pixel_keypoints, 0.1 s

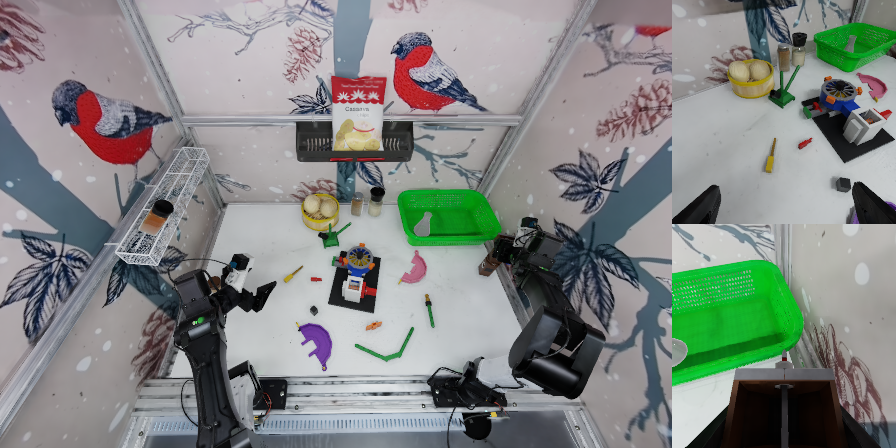R 561 69 882, 24 -28 93, 96 21 -19, 66. L -212 148 755, 52 -34 79, 83 43 -36, 88. Camera 901, 1 -65 -76

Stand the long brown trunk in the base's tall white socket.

R688547472665524472680528480 L388609496438587498412566502
